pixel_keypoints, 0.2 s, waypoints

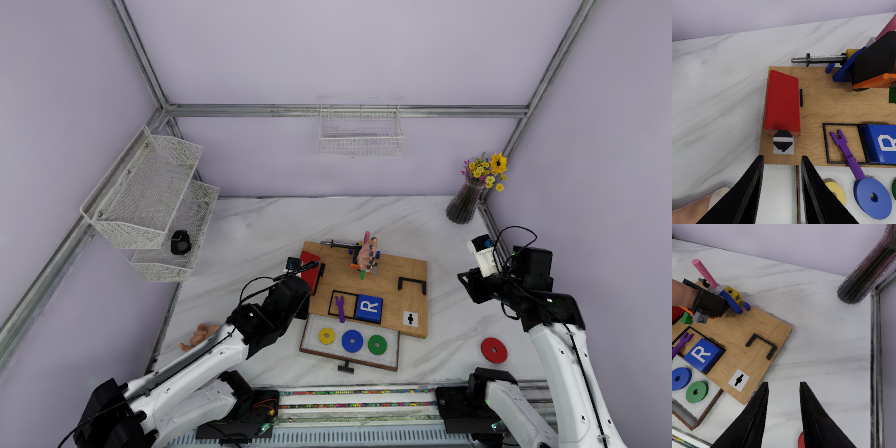R 338 132 756, -24 -8 97, 95 -25 21, 30. L -107 183 804, 12 -14 98, 98 15 -10, 39. Camera 883, 1 -63 -77

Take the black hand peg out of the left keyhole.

R667595500621580499640571501 L450624527475600522452594523
